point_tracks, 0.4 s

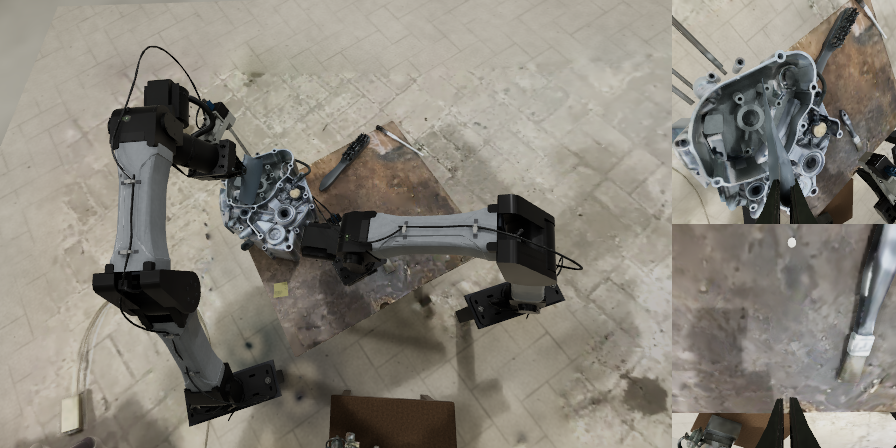R 53 103 804, 8 33 94, 87 -48 10, 6. L -202 -113 746, 46 11 88, 89 -2 -46, 8. Camera 865, -7 -33 -94
0: (358.2, 256.0, 0.692)
1: (354.3, 272.0, 0.803)
2: (364.2, 266.4, 0.806)
10: (194.1, 153.7, 0.640)
11: (245.3, 169.6, 0.740)
12: (235.0, 170.8, 0.753)

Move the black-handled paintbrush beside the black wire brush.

0: (364.3, 245.5, 0.700)
1: (355.8, 265.0, 0.811)
2: (373.6, 254.9, 0.815)
10: (202.3, 173.0, 0.623)
11: (249.3, 187.8, 0.728)
12: (241.4, 189.1, 0.735)
